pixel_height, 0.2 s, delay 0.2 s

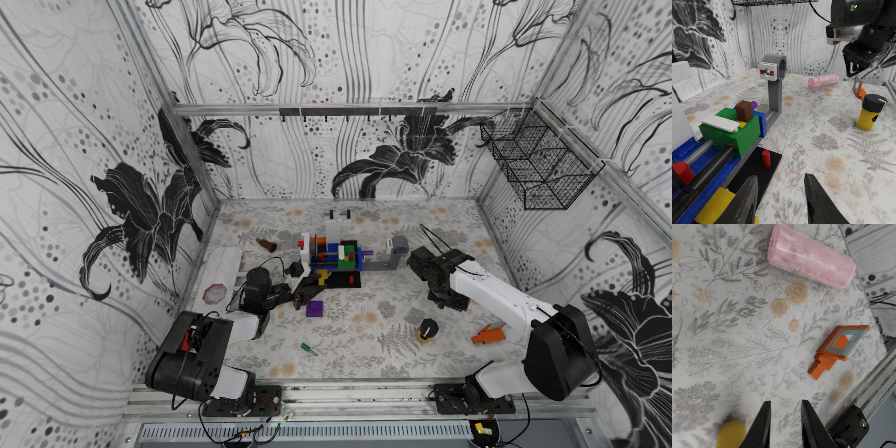R 337 768 354, 50 86 14, 78 -37 -50, 24. L -53 746 403, 91 15 38, 39 0 -92, 33. Camera 895, 0 77 64, 100 1 0

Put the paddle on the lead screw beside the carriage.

R467307126536532499499 L319282149500500500501
